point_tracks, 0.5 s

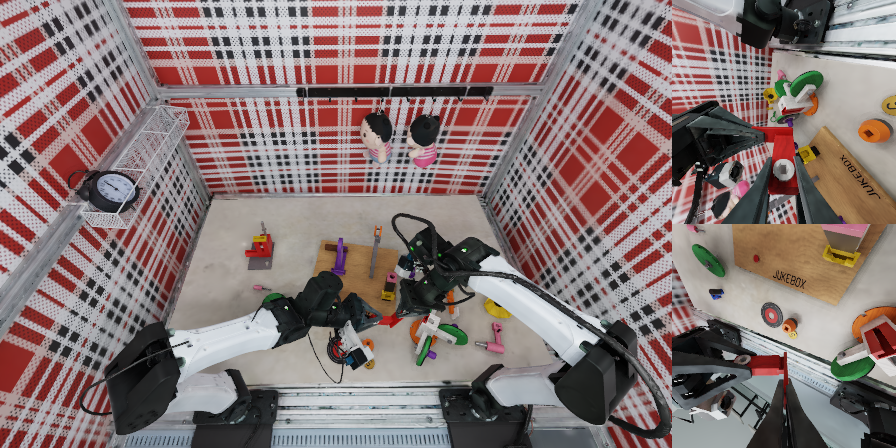R 158 216 718, -46 67 58, 88 23 42, 4. L 94 232 718, 87 24 42, -46 67 58, 23. Camera 880, 0 -64 -77
0: (433.5, 286.1, 0.648)
1: (397.5, 312.8, 0.713)
2: (405.2, 313.9, 0.723)
10: (331.3, 314.4, 0.667)
11: (370.2, 324.1, 0.730)
12: (379.9, 315.5, 0.705)

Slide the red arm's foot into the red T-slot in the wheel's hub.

0: (433.2, 286.2, 0.649)
1: (397.7, 312.9, 0.714)
2: (404.2, 313.8, 0.723)
10: (331.4, 314.3, 0.668)
11: (369.0, 324.8, 0.735)
12: (381.1, 313.9, 0.703)
